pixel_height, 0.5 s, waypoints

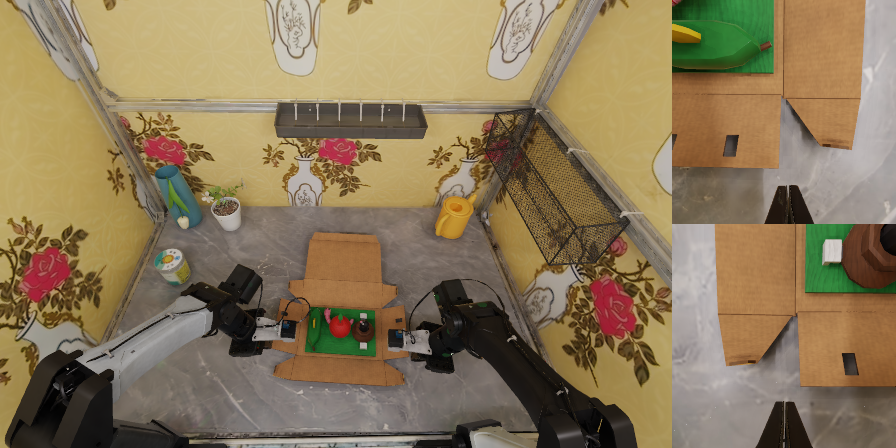R 201 773 263, -35 94 2, 6 0 100, 0. L -156 766 288, 35 93 0, -6 2 -100, 0. Camera 845, 1 75 66, 100 -1 0

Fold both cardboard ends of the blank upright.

R417335069502498503500 L268325070499503498500
